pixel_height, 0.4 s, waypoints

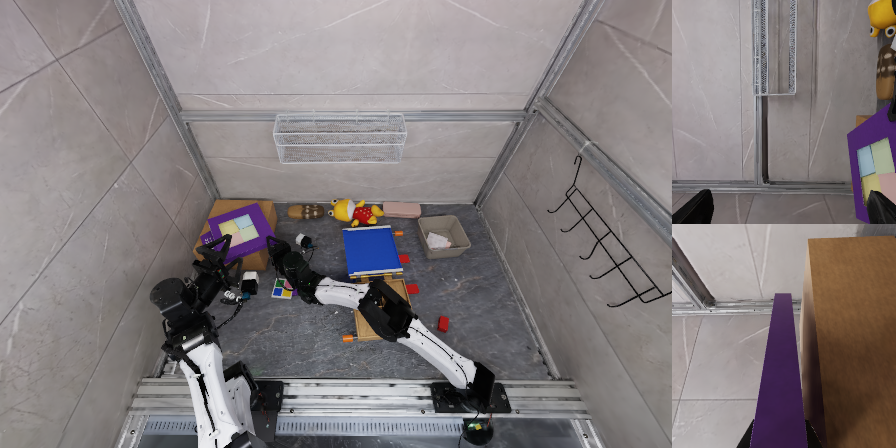R -227 748 557, -60 -2 80, -4 100 0, 23. L -267 577 399, 35 1 94, 0 100 -1, 93. Camera 892, 0 76 65, 100 0 0

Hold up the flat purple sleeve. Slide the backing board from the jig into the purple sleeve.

R270245126499499497515 L233251315500500500501
